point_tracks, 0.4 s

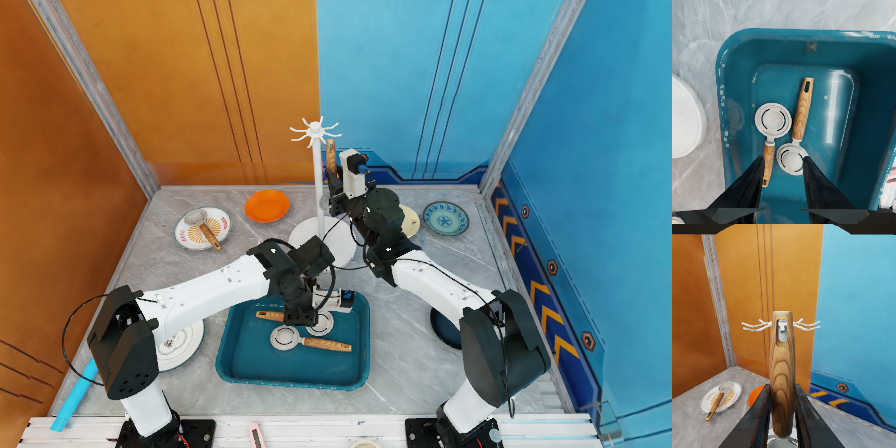R -5 -114 763, -49 -75 45, 87 -38 31, 23. L -57 209 797, 22 58 78, -1 81 -59, 41. Camera 868, 0 -64 -77
0: (362.1, 212.1, 0.709)
1: (325.1, 175.2, 0.756)
2: (342.3, 168.7, 0.770)
10: (295.0, 292.8, 0.703)
11: (310.6, 328.0, 0.779)
12: (312.0, 302.6, 0.815)

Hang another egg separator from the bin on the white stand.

0: (362.1, 212.1, 0.709)
1: (326.2, 174.7, 0.757)
2: (341.2, 169.1, 0.769)
10: (299.5, 299.3, 0.699)
11: (310.4, 337.7, 0.770)
12: (313.9, 312.9, 0.808)
